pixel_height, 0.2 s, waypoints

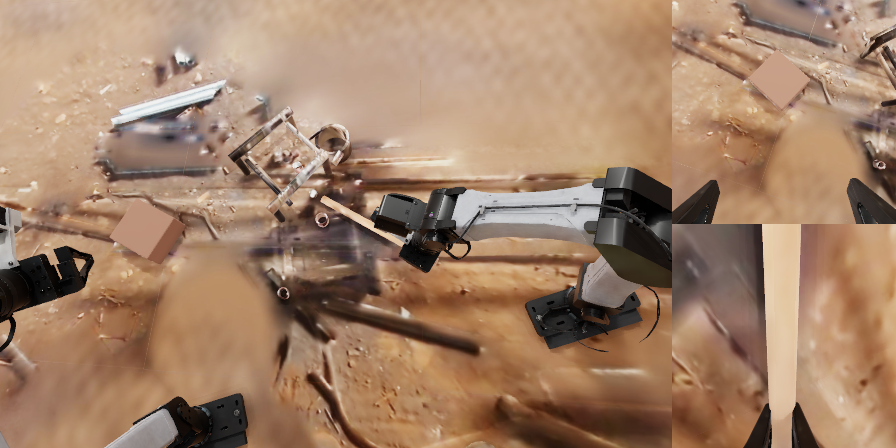R 62 822 220, -9 100 5, 55 1 83, 15. L -517 546 137, -12 87 48, 97 0 26, 94. Camera 855, -13 94 33, 99 14 0

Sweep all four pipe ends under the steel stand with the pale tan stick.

R423256028493502493485 L059270309500500500501
